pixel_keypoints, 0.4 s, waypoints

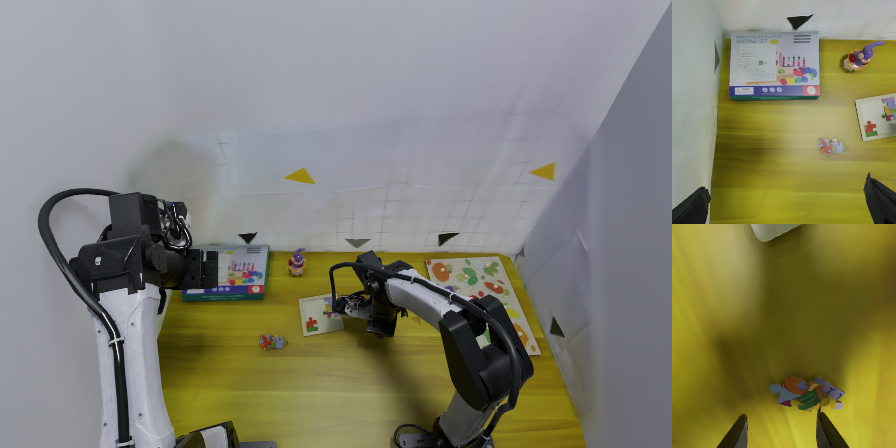R 113 259 891, 4 60 80, 22 -78 58, 39. L -275 89 662, -4 17 99, 100 -3 5, 92. Camera 903, 2 -62 -78

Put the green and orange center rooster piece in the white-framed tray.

R552631517546668527553641514 L325567500384569500324573500
